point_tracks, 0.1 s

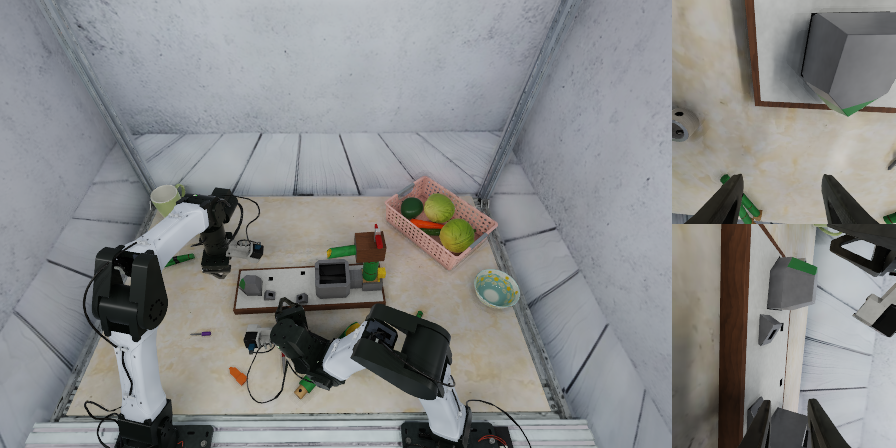R -131 209 885, -37 -44 82, -9 -86 -51, 26. L -309 115 947, -10 61 78, 8 79 -61, 58. Camera 881, 0 -65 -76
0: (298.1, 339.7, 0.787)
1: (286.2, 312.6, 0.897)
2: (283.2, 299.3, 0.873)
10: (214.9, 240.9, 0.853)
11: (220.7, 279.0, 0.923)
12: (224.1, 254.2, 0.970)

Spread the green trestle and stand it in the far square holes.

10: (203.5, 235.2, 0.861)
11: (209.3, 269.7, 0.942)
12: (210.9, 244.2, 0.982)
